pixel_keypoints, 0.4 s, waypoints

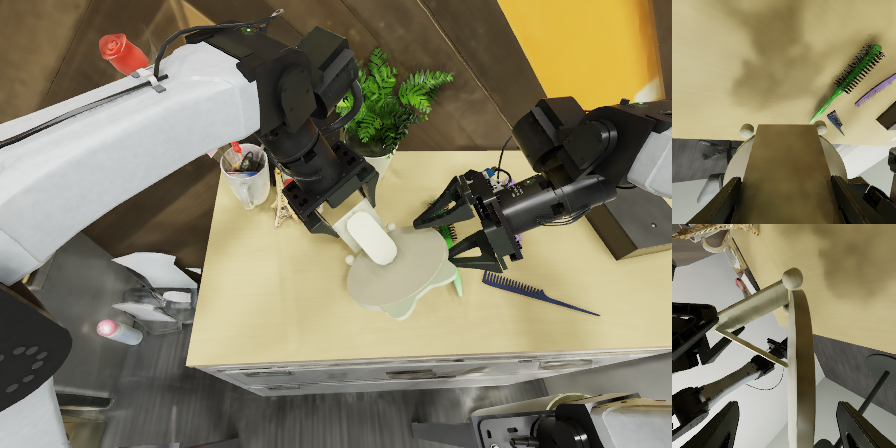R 129 24 428, -83 40 40, 55 72 42, 69. L 22 -12 460, 46 54 71, 76 -65 0, 64. Camera 556, 3 -52 -85

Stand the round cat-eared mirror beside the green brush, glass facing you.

R685486506576507508604574499 L471402500527473500504502500
